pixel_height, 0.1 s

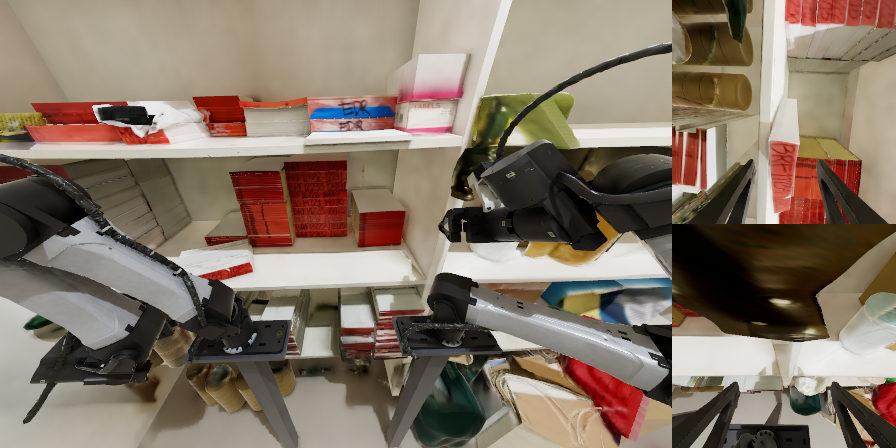R 279 219 356, -1 55 84, 100 -1 2, 93. L -469 417 333, -37 9 92, -6 -100 8, 62. Camera 443, -1 50 86, 100 2 0

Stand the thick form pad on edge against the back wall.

L168295024499508500501
